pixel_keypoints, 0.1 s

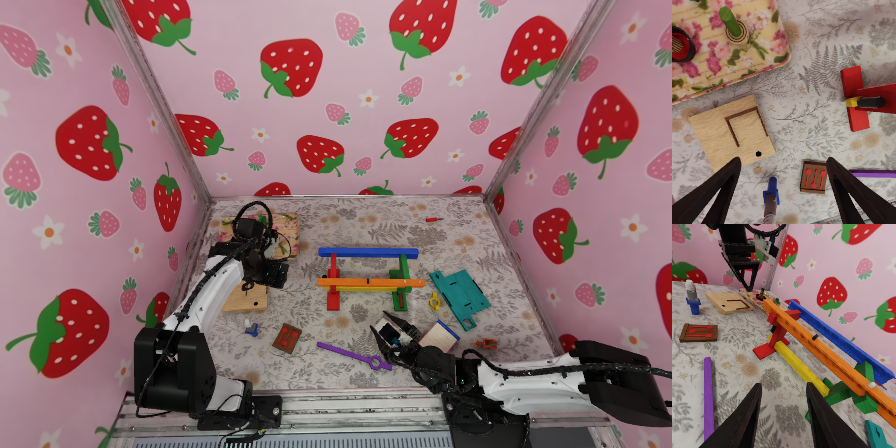R 114 251 757, -59 -47 66, 69 -72 9, 48. L -190 148 850, 13 34 93, 97 16 -20, 89. Camera 893, 0 -63 -78

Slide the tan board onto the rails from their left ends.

R580700500534663500554629500 L412573519445584527406580511
